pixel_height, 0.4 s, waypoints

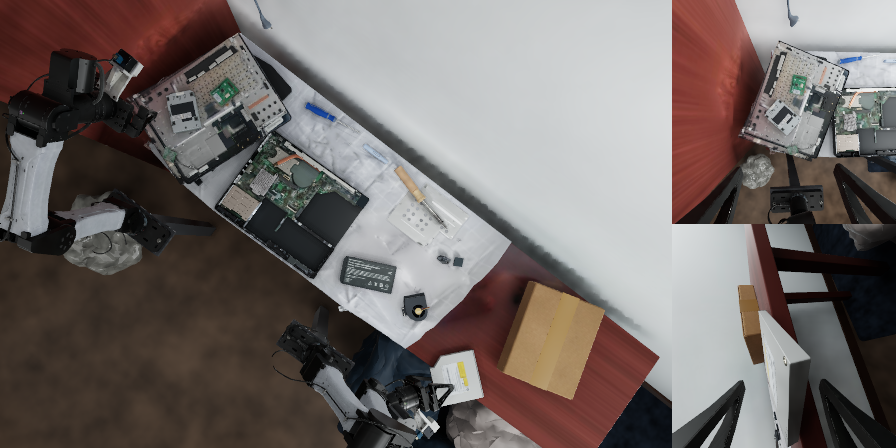R 292 1253 -393, 92 33 22, -33 94 -7, 80. L -431 962 300, 26 90 35, 81 0 -59, 95. Camera 1265, 0 100 4, 100 0 0

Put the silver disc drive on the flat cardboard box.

R444387025500502501467 L135102303
